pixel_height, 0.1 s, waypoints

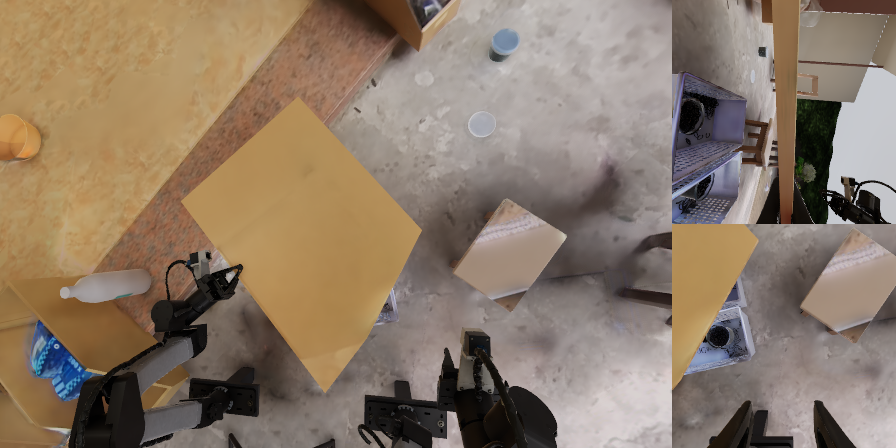R 131 602 -203, 1 90 43, 100 0 -2, 43. L -375 755 -66, 76 9 64, 3 -99 11, 6. Camera 1021, -16 99 6, 99 16 0

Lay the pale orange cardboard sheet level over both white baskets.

R460356419500500500501 L258276227505544500494
